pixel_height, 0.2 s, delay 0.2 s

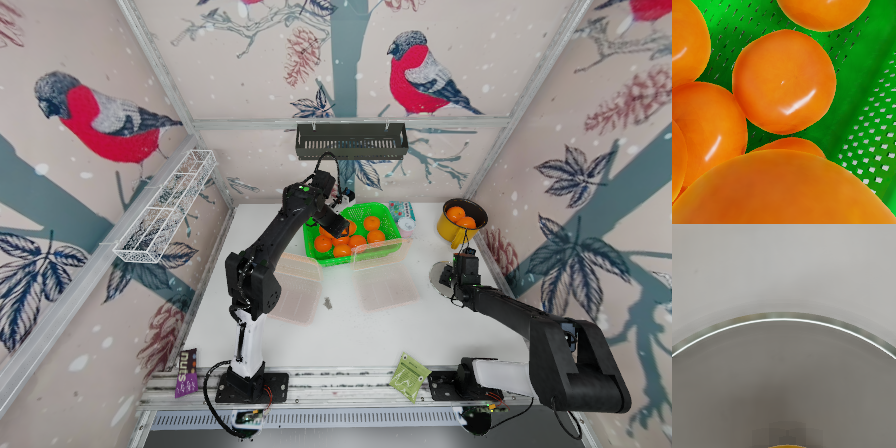R 428 758 382, 33 72 61, 88 -1 -47, 44. L 5 605 486, 42 88 23, 64 -10 -76, 71. Camera 804, -1 77 64, 100 1 0

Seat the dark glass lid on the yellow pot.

R454275043500500501499 L337227193526556515493
